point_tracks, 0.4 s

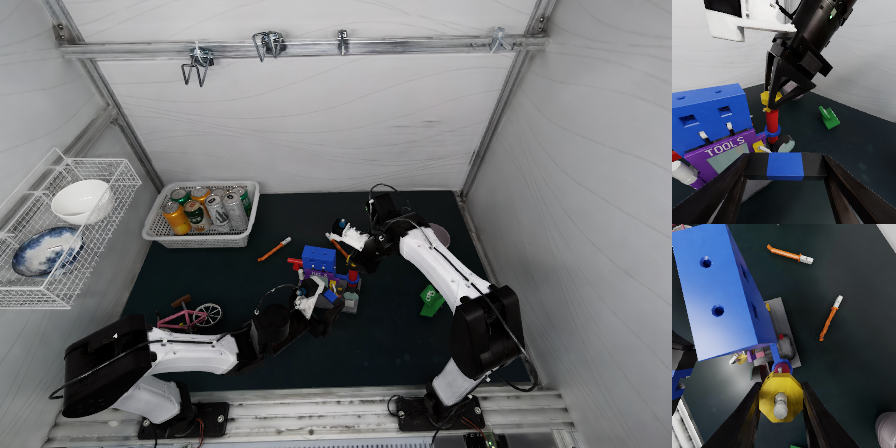R 50 98 845, -46 37 80, 45 -68 58, 38. L -17 183 784, 70 -40 59, 71 51 -49, 71. Camera 879, -1 -65 -76
0: (379.9, 246.2, 0.749)
1: (349.8, 268.6, 0.828)
2: (358.8, 252.4, 0.862)
10: (291.8, 325.8, 0.713)
11: (342.4, 308.9, 0.762)
12: (316.9, 286.1, 0.807)

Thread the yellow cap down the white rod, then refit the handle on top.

0: (380.5, 247.0, 0.751)
1: (350.8, 268.5, 0.832)
2: (359.2, 253.7, 0.863)
10: (291.8, 325.8, 0.713)
11: (340.9, 307.4, 0.764)
12: (318.3, 287.3, 0.804)
